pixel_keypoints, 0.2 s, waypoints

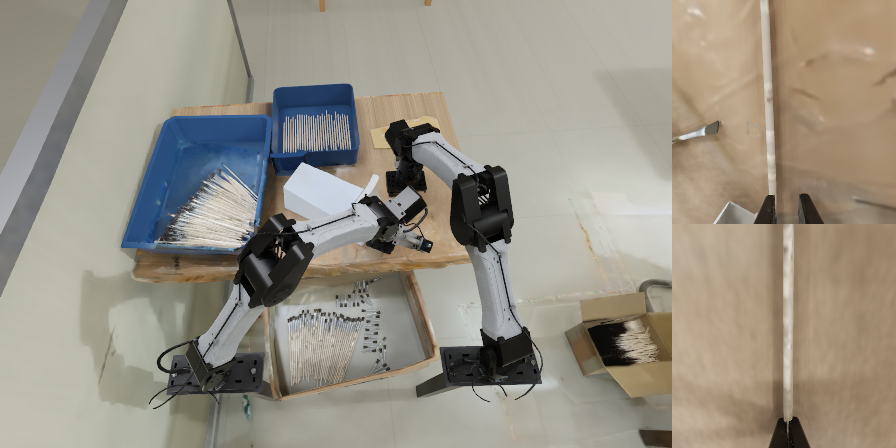R 186 -71 1007, 1 49 87, 100 -1 0, 3. L 135 27 942, 18 12 98, -37 93 -4, 15. Camera 861, -2 -49 -87

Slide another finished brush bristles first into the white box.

R576421489566461490571461489 L544517425545532435551508433
